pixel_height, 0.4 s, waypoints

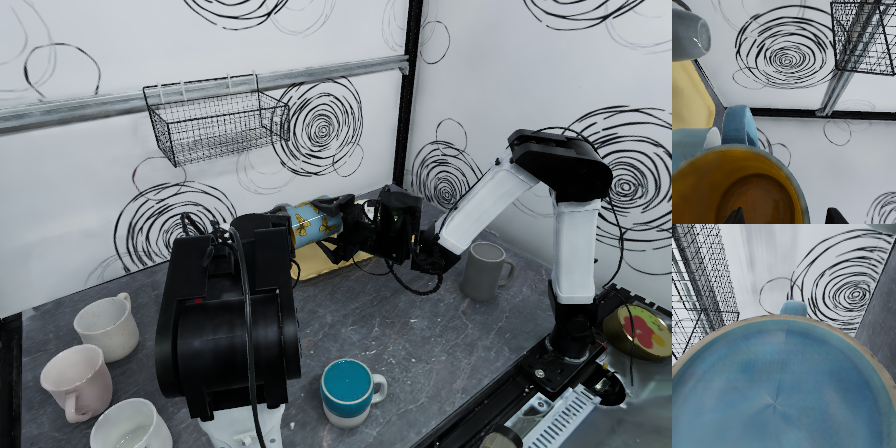R -37 413 660, -84 1 54, 1 100 -1, 85. L -105 386 618, 10 1 100, -3 -100 1, 40. Camera 615, 0 54 84, 100 0 0

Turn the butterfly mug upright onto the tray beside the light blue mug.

R318222200500499499459 L286212240503502501460
